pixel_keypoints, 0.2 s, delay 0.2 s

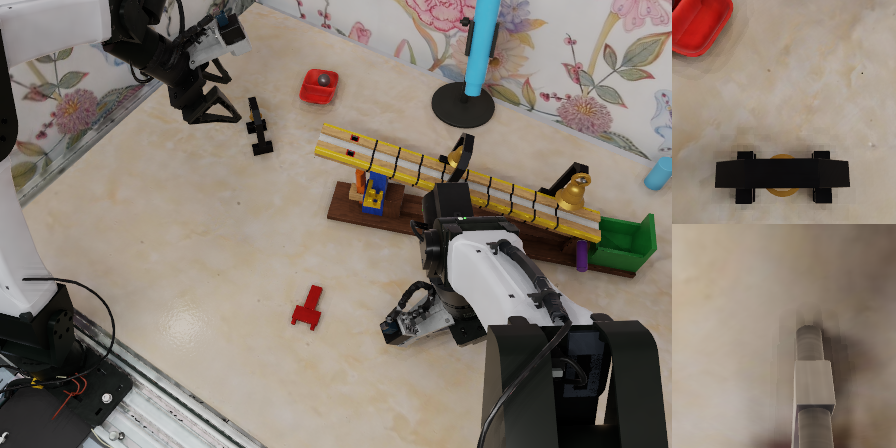R 190 131 750, 33 44 83, -27 -80 53, 29. L -170 -200 855, 62 27 74, 27 81 -52, 87. Camera 714, -1 -55 -83

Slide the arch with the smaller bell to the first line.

R627591485640647499634627478 L335260512405353509392280512
